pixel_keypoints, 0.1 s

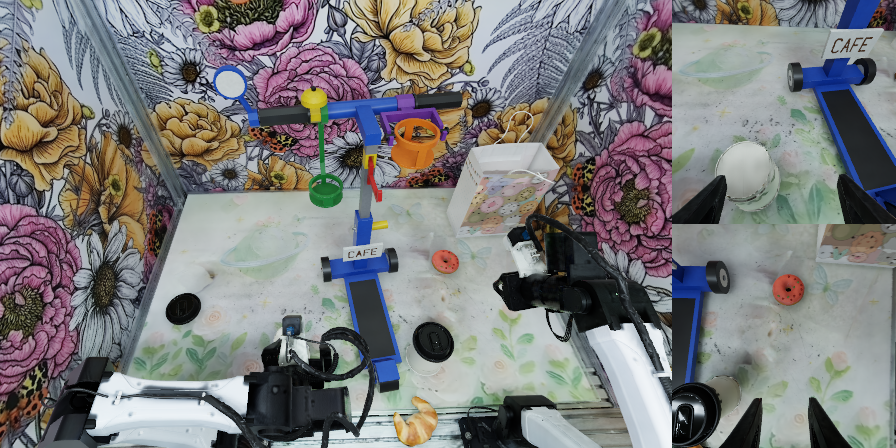R 353 127 706, -11 9 99, 98 -13 12, 34. L -70 243 698, 4 -34 94, 100 -2 -5, 81. Camera 860, 0 -64 -77

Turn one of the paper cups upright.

R710600500658594500680588499 L449754514483687519431687511
